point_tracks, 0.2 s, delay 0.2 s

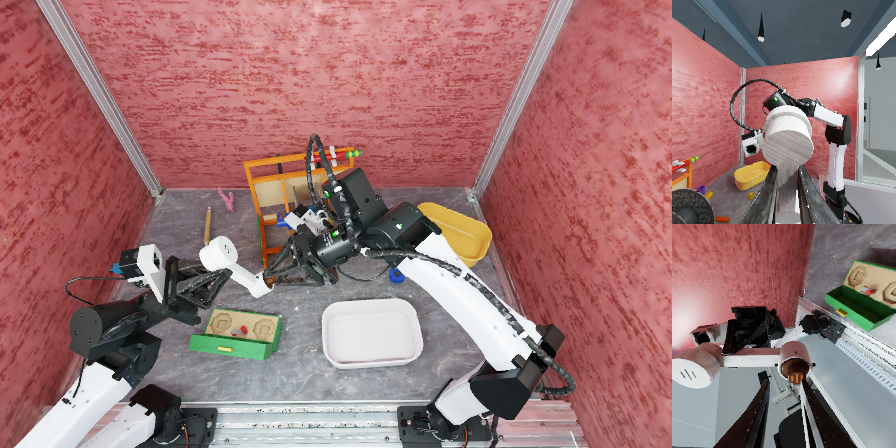R -99 86 567, -88 45 18, 42 53 73, 31. L -176 69 530, 87 -46 -19, 25 72 -64, 18. Camera 883, 0 -63 -77
0: (339.7, 244.3, 0.546)
1: (268.1, 268.7, 0.549)
2: (284.8, 281.6, 0.586)
10: (164.5, 300.6, 0.552)
11: (224.1, 278.3, 0.517)
12: (223.2, 258.7, 0.542)

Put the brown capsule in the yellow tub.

0: (336.7, 245.0, 0.555)
1: (271.5, 272.9, 0.569)
2: (279.5, 278.9, 0.587)
10: (163.1, 301.0, 0.549)
11: (222.0, 274.3, 0.518)
12: (221.4, 262.3, 0.533)
